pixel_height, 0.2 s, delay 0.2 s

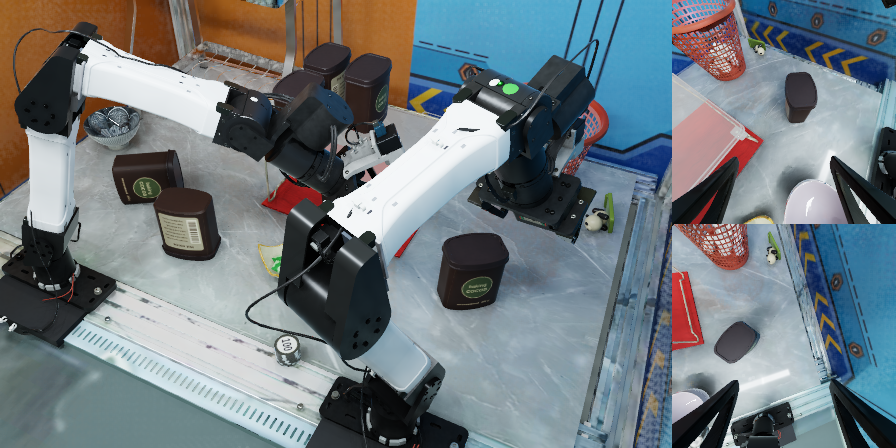R 260 551 594, 40 88 25, 74 -15 -66, 93. L 68 628 713, 76 65 7, 8 1 -100, 94. Camera 807, 0 68 73, 100 0 0

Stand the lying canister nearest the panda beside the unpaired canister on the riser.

R548216272516517501501 L415219170500502494501
